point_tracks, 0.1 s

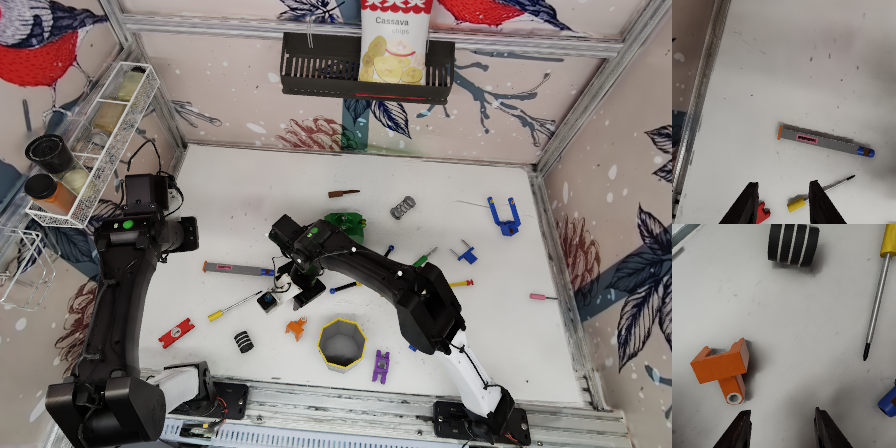R -105 179 902, -34 67 66, -68 -66 32, 39. L -328 26 815, -9 5 99, 99 -10 10, 31. Camera 935, 1 -53 -85
0: (306.2, 269.5, 0.823)
1: (299.7, 308.3, 0.893)
2: (283.8, 290.2, 0.912)
10: (163.0, 235.0, 0.696)
11: (195.2, 234.9, 0.817)
12: (170.8, 237.3, 0.812)

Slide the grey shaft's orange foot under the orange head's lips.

0: (309.6, 272.3, 0.815)
1: (307.9, 311.7, 0.886)
2: (289.5, 295.4, 0.904)
10: (163.0, 235.1, 0.696)
11: (195.4, 234.8, 0.817)
12: (170.7, 237.3, 0.812)
